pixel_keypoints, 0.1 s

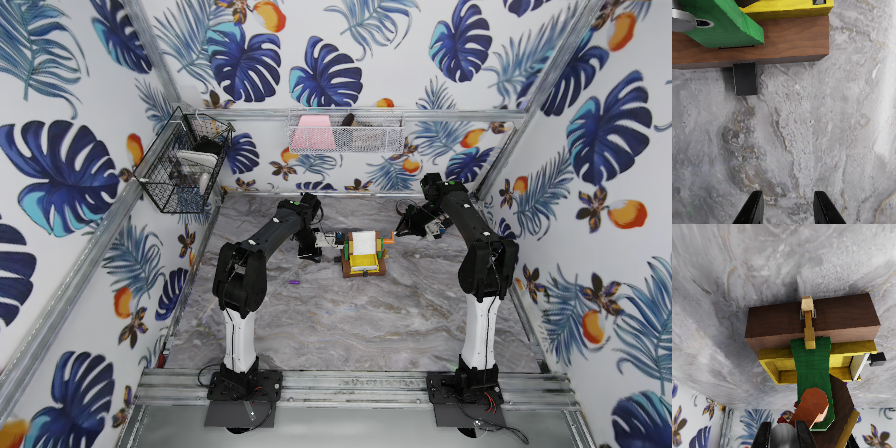R 217 26 957, -53 48 70, -12 78 -62, 15. L -62 108 944, 27 59 76, 2 78 -62, 30. Camera 907, 0 -63 -78

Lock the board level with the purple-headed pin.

R587488527561511519561518529 L468525480471563489472547482
